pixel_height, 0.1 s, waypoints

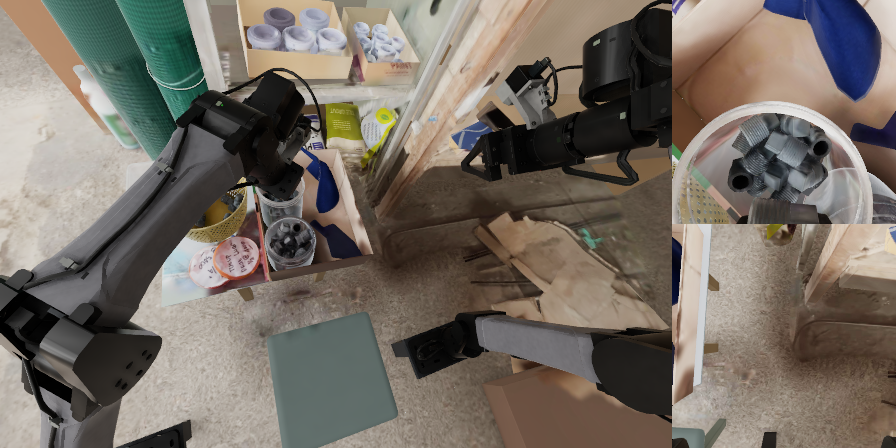R 317 315 306, -14 88 45, 95 -1 31, 92. L -39 460 319, 16 92 36, 88 3 -47, 29. Camera 623, 14 88 45, 99 -16 0

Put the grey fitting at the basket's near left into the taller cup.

R490159308 L283177157505500498471
